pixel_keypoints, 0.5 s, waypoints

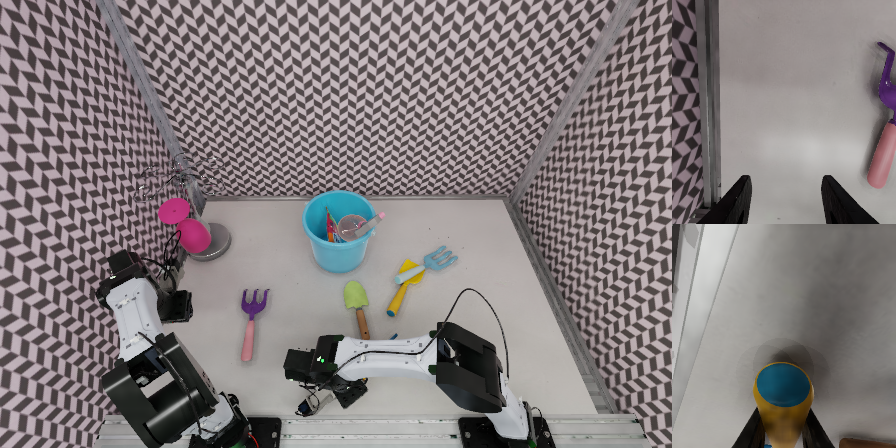R 33 391 796, 20 54 82, -55 -63 55, 26. L -387 221 804, -1 43 90, 100 -7 5, 51. Camera 884, -1 -64 -77

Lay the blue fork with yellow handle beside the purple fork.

R485695451494709477487701454 L321618500360631500328635500
